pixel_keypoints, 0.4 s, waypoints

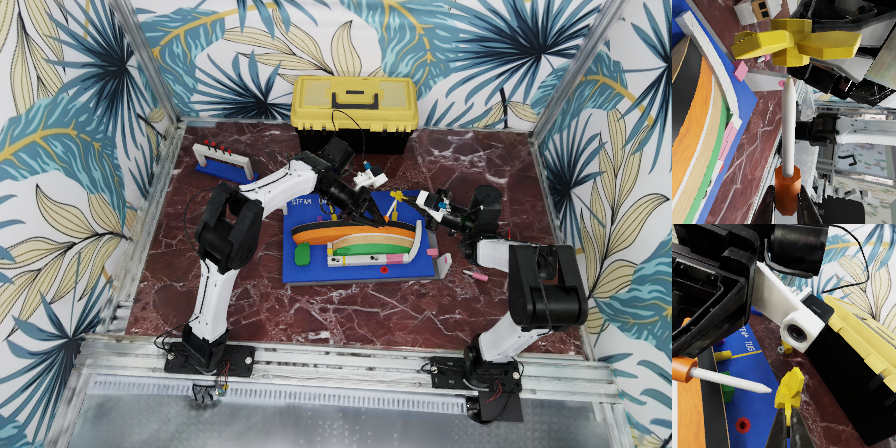R 173 -58 973, -86 -37 35, 41 -91 2, 3. L 103 -3 950, 82 57 12, 27 -20 -94, 13. Camera 979, 1 -50 -87

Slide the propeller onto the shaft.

R617498494568475495570466495 L502454501545497507542499494
